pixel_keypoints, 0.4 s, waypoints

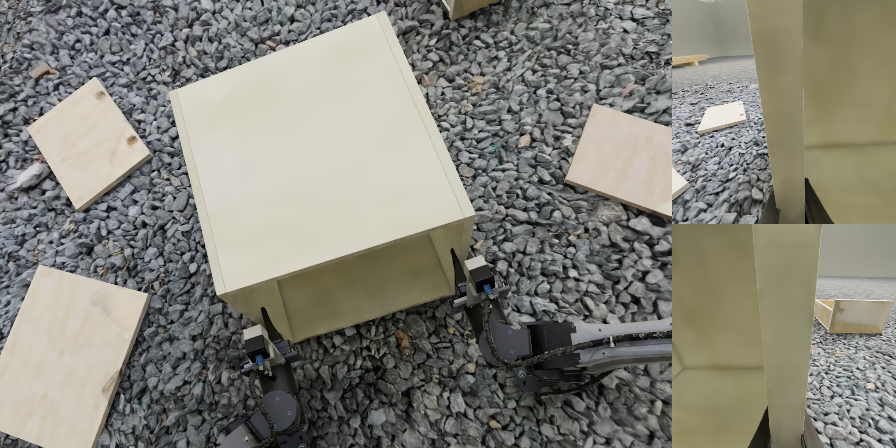R 208 50 963, -30 -88 38, 94 -33 -3, 15. L -130 157 977, -30 -88 37, 95 -32 1, 14. Camera 1191, -13 -31 -94

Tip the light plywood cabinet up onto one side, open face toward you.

R652654510618559511629552511 L445748506431642505419649506
